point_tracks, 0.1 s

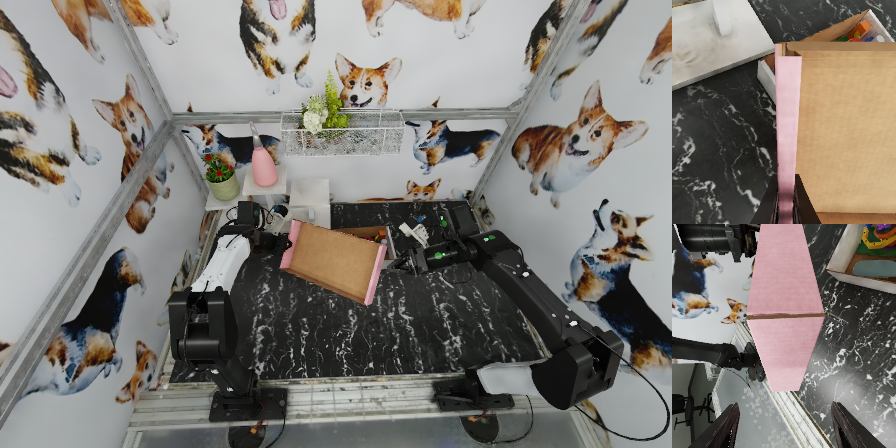R 157 113 723, -84 31 45, 50 12 86, 64. L -155 65 890, 49 13 86, 83 23 -51, 9. Camera 895, 0 -65 -76
0: (442.5, 255.5, 0.670)
1: (390.8, 267.6, 0.687)
2: (400.9, 267.2, 0.759)
10: (261.1, 241.1, 0.787)
11: (291.3, 245.3, 0.883)
12: (284.7, 242.9, 0.897)

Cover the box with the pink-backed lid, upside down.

0: (435.2, 259.1, 0.676)
1: (384.1, 271.0, 0.692)
2: (394.5, 269.8, 0.765)
10: (260.7, 240.4, 0.783)
11: (290.1, 243.6, 0.881)
12: (285.5, 241.9, 0.891)
